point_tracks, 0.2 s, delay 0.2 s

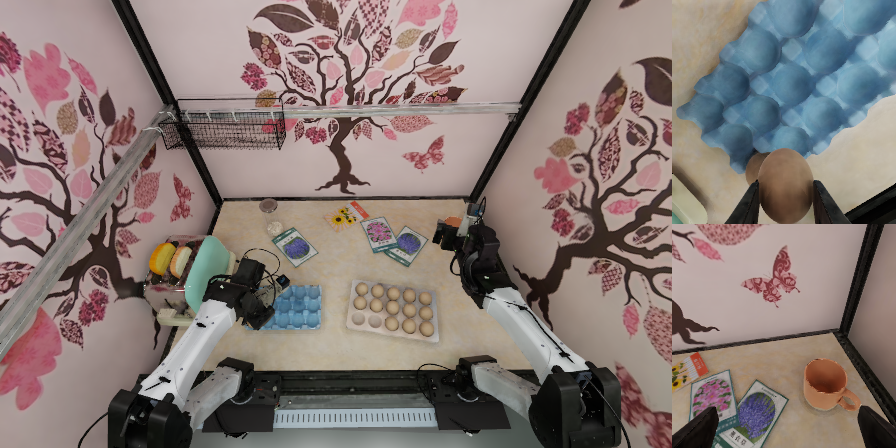R 354 3 800, 14 -56 82, 99 14 -7, 94. L -214 260 800, 6 43 90, 71 61 -34, 37. Camera 888, -1 -64 -77
0: (466.4, 251.2, 0.702)
1: (436.5, 222.4, 0.804)
2: (475.9, 227.7, 0.796)
10: (249.0, 305.8, 0.692)
11: (269.5, 319.4, 0.790)
12: (257.5, 305.3, 0.810)

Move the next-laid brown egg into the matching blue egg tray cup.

0: (466.4, 251.1, 0.702)
1: (436.6, 222.3, 0.804)
2: (475.9, 227.7, 0.795)
10: (253.3, 304.9, 0.718)
11: (270.7, 321.5, 0.810)
12: (260.1, 309.0, 0.831)
